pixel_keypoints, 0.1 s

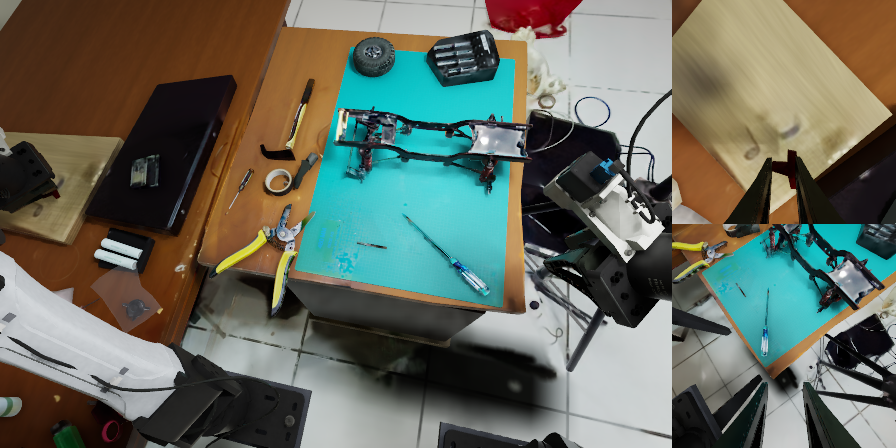R 252 34 428, -28 -2 96, 75 -63 21, 36. L -482 -58 645, -12 9 99, 80 -58 16, 24. Camera 559, -10 -39 -92

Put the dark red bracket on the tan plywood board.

R852568500713569501743524499 L156424510218435507197455509
